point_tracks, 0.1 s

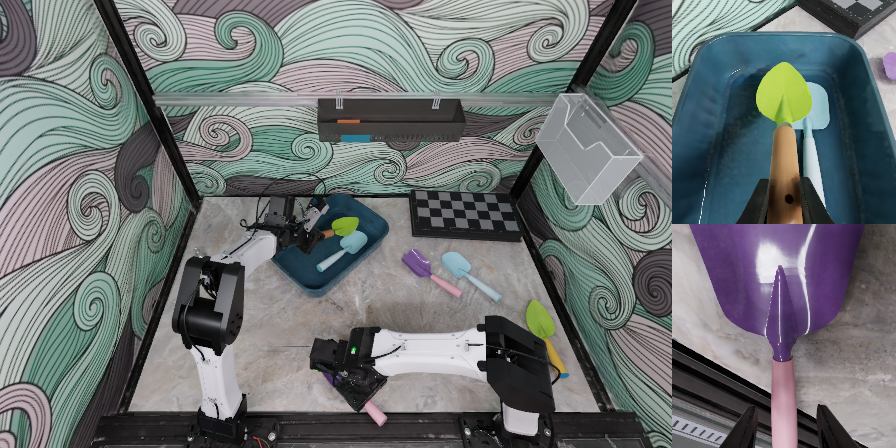R 59 385 770, 5 67 74, 74 -52 42, 44. L -51 31 972, 53 3 85, 71 53 -47, 22. Camera 884, 0 -65 -76
0: (362.2, 374.4, 0.682)
1: (351.9, 403.1, 0.757)
2: (371.9, 382.5, 0.784)
10: (291.2, 234.7, 0.870)
11: (323.3, 238.9, 0.962)
12: (313.1, 230.8, 0.982)

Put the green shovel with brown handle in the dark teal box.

0: (358.8, 378.0, 0.706)
1: (348.7, 405.5, 0.781)
2: (368.0, 385.3, 0.809)
10: (292.7, 245.1, 0.903)
11: (320.8, 245.9, 1.000)
12: (316.2, 242.1, 1.009)
